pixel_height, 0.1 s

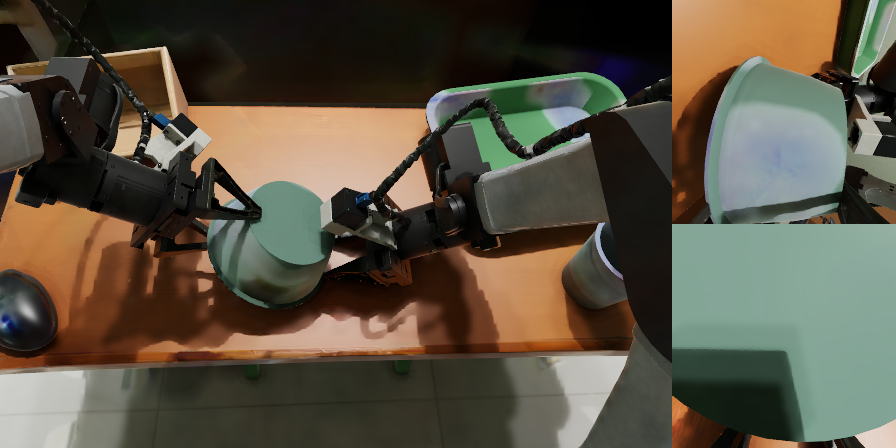R 11 550 238, -86 51 -5, -5 0 100, 50. L -103 469 236, 77 64 0, 64 -76 10, 75. Camera 562, 2 89 46, 100 -3 0

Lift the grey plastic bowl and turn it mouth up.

R334256011499500499501 L231224095502500500489
